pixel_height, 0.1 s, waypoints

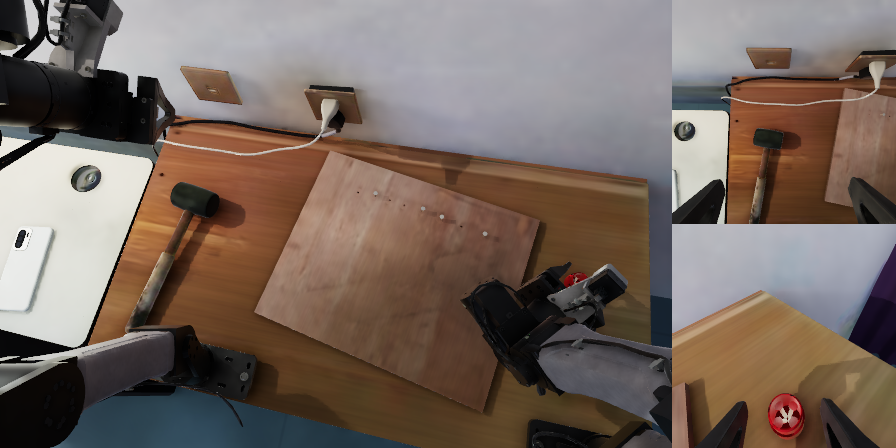R 312 699 137, 71 37 59, 61 8 -79, 56. L -286 414 299, 10 87 48, 98 0 -20, 92. Camera 738, -9 94 33, 100 10 0

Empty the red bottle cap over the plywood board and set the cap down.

R578281019491505494501
